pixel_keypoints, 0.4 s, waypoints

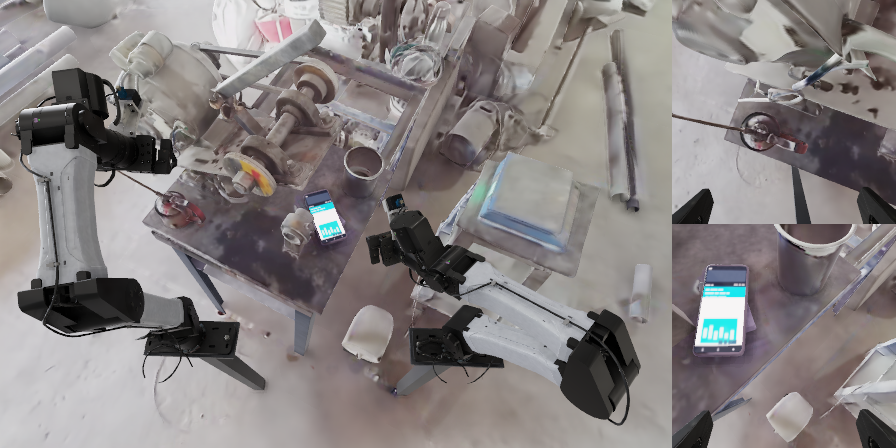R 123 25 865, -28 -27 92, 94 -27 21, 95. L -378 -128 738, 2 1 100, 100 5 -2, 95. Camera 892, -1 -51 -86

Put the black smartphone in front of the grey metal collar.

R531566604489540573529517578
